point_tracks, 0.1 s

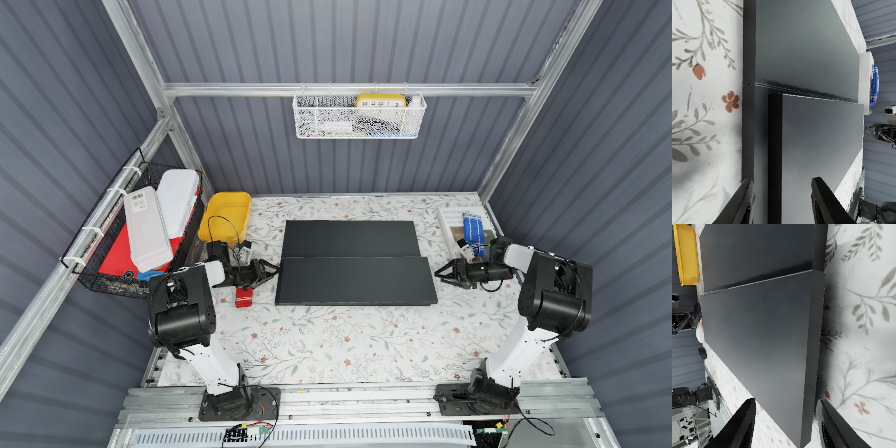R 335 166 920, -77 22 60, 62 47 63, 43. L -203 159 940, 71 5 71, 62 -52 -59, 42. Camera 887, 1 -63 -78
0: (482.3, 272.1, 0.847)
1: (437.7, 272.9, 0.900)
2: (445.6, 279.9, 0.939)
10: (238.2, 276.1, 0.855)
11: (278.0, 269.1, 0.922)
12: (268.5, 277.0, 0.958)

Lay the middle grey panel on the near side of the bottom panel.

0: (481.9, 273.6, 0.846)
1: (437.0, 274.3, 0.895)
2: (444.6, 281.9, 0.935)
10: (237.6, 276.0, 0.851)
11: (277.9, 268.3, 0.915)
12: (268.6, 276.2, 0.953)
